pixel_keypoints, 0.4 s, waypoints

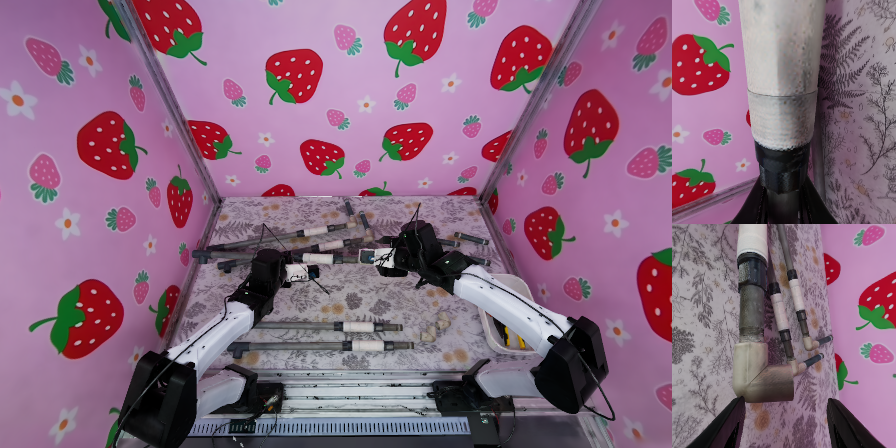R 123 84 820, -51 -5 86, 8 -100 -1, 61. L -148 104 879, 16 -33 93, 2 94 33, 22. Camera 894, -2 -64 -77

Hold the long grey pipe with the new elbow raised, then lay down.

R585556446550564452553533459 L440565532457535514456527519
